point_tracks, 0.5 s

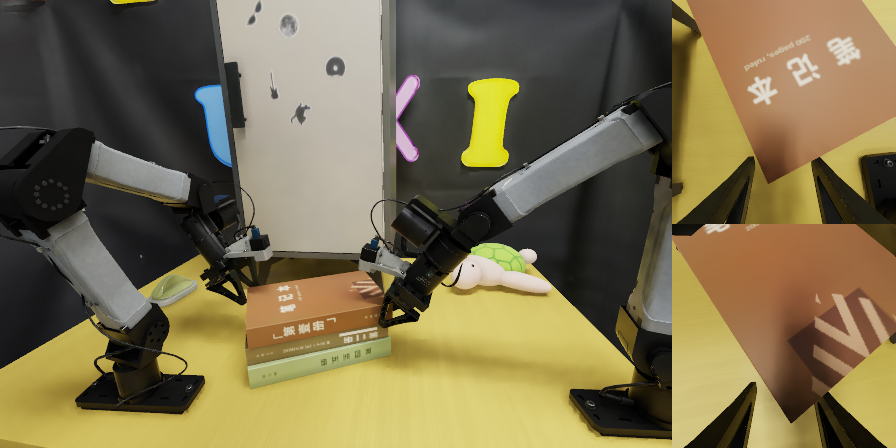R 99 169 596, -51 74 43, 39 -25 89, 59. L -188 146 670, 56 82 13, -21 29 -93, 59. Camera 414, -5 -96 -26
0: (428.9, 270.4, 0.544)
1: (383.1, 324.3, 0.561)
2: (393.1, 303.2, 0.631)
10: (213.8, 246.8, 0.655)
11: (238.9, 301.8, 0.634)
12: (256.5, 283.6, 0.707)

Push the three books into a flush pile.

0: (429.8, 267.3, 0.546)
1: (382.9, 320.5, 0.562)
2: (392.5, 299.5, 0.634)
10: (214.0, 248.3, 0.658)
11: (237.1, 304.1, 0.635)
12: (255.4, 285.9, 0.710)
